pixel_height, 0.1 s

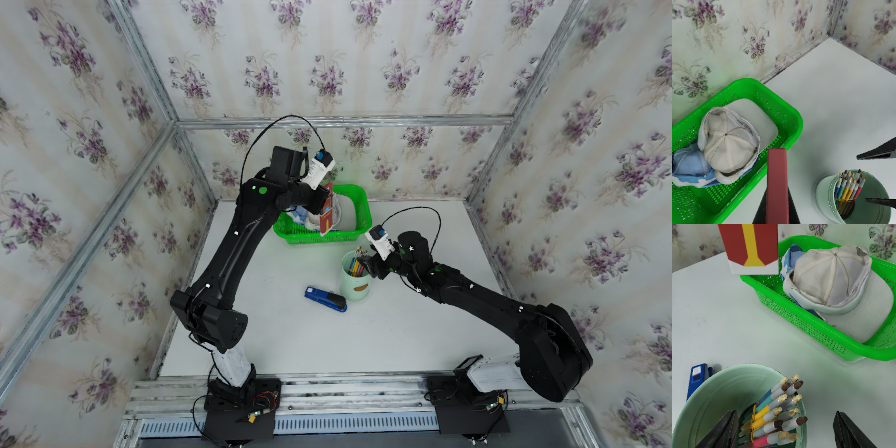R 101 701 465, -64 48 59, 68 1 73, 61. L -26 524 540, 53 59 60, 75 0 -66, 3. Camera 888, 1 77 64, 100 -1 0

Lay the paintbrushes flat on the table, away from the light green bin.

R361253170501500501499 L325195365500500500497
